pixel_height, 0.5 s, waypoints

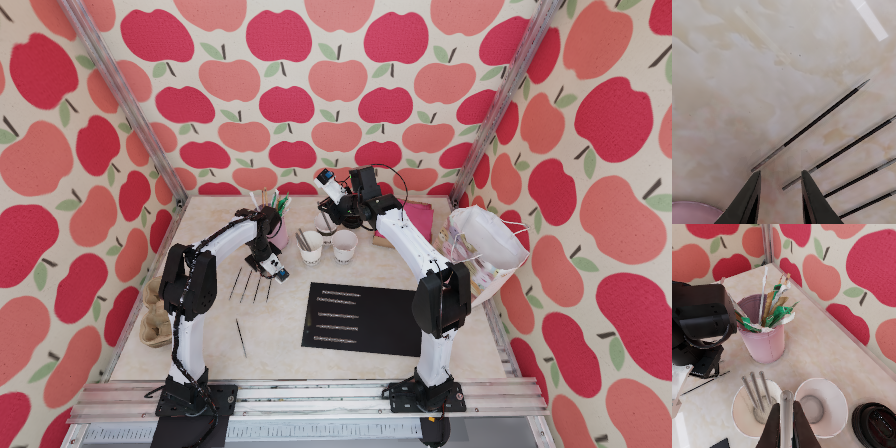R -33 632 578, -71 54 45, 53 1 84, 7. L -215 848 476, 6 99 -8, -70 -1 -71, 28. Camera 890, 1 78 63, 100 -1 0

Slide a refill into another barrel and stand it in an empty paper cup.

R326191236503501520493 L269271042500500500501
